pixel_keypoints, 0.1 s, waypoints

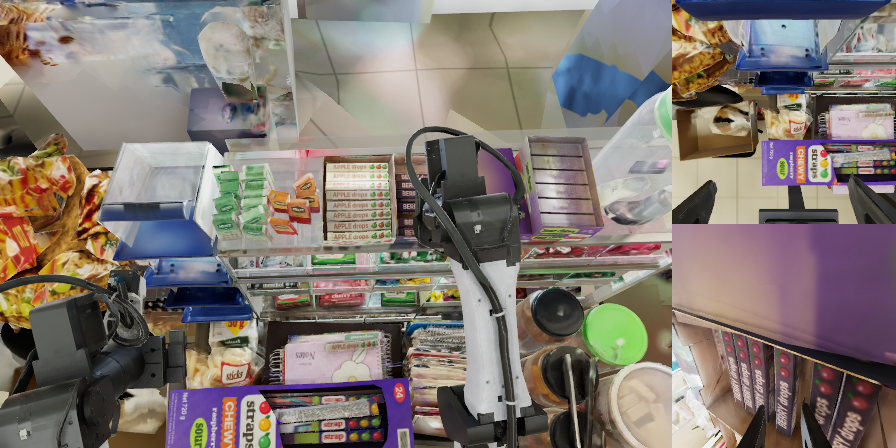R 150 -25 761, 1 -10 100, 0 100 10, 23. L -266 169 675, -2 -3 100, 100 -3 2, 92. Camera 1132, -1 -41 -91

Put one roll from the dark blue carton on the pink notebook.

R608485521591459519591502517 L275722500353677500274680500
